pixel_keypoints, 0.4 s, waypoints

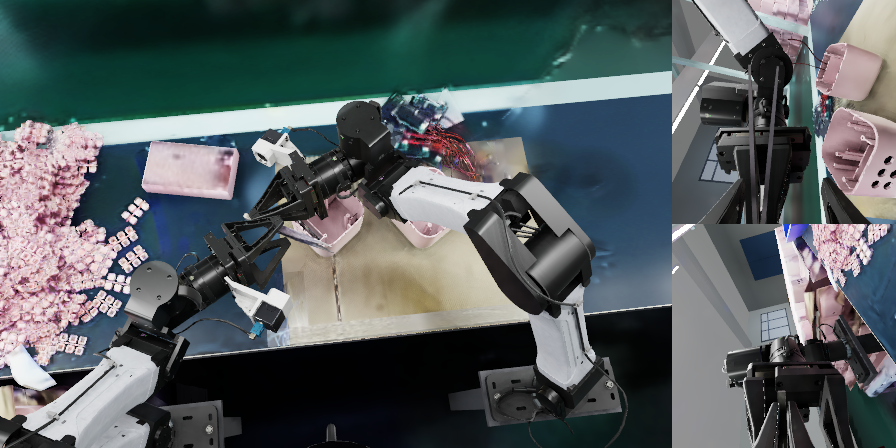R -109 -13 817, -85 50 -14, 14 48 87, 7. L -82 15 815, 80 -54 25, 9 53 84, 55. Camera 958, 0 -31 -95

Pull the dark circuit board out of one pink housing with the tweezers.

R495424498421479501425491496 L370584491448527484437491485
